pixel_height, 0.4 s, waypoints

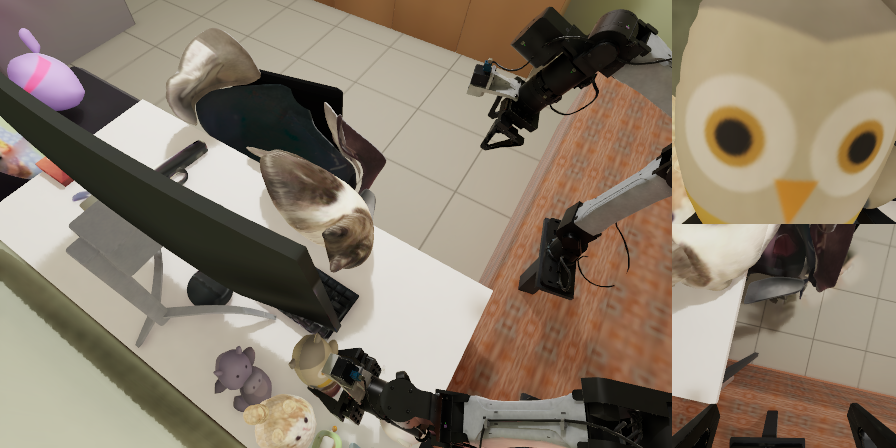R 316 555 576, -40 90 15, 35 1 94, 95. L -23 730 140, -85 31 43, 45 -2 89, 69. Camera 852, 0 85 53, 100 0 0

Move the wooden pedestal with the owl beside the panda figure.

L322370133500501504493
